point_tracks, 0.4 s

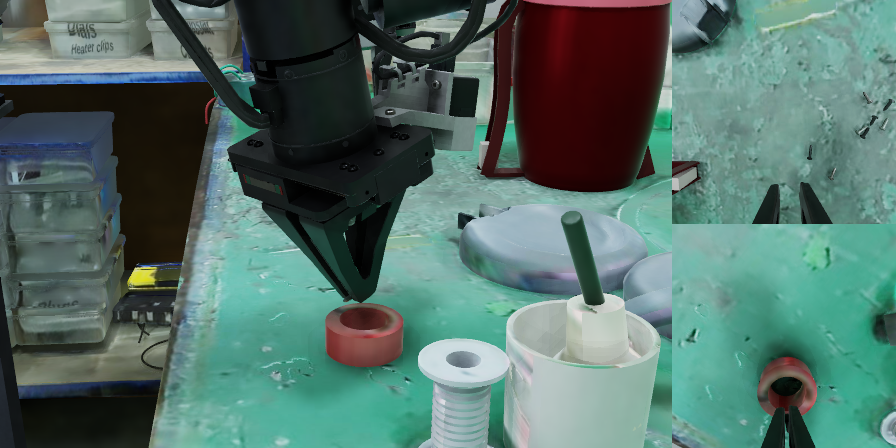R 12 31 507, 20 86 47, 68 22 -69, 5. L 30 -106 808, 12 99 1, -99 12 2, 16. Camera 256, -1 -94 -35
0: (312.9, 85.1, 0.451)
1: (342.0, 271.1, 0.516)
2: (371.4, 282.2, 0.499)
10: (353.3, -18.4, 0.806)
11: (348.9, 112.2, 0.808)
12: (387.3, 107.7, 0.807)

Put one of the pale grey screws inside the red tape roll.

0: (320.3, 76.2, 0.449)
1: (360.3, 254.2, 0.520)
2: (387.5, 263.8, 0.505)
10: (351.8, 19.5, 0.816)
11: (338.5, 148.0, 0.820)
12: (376.1, 146.3, 0.820)
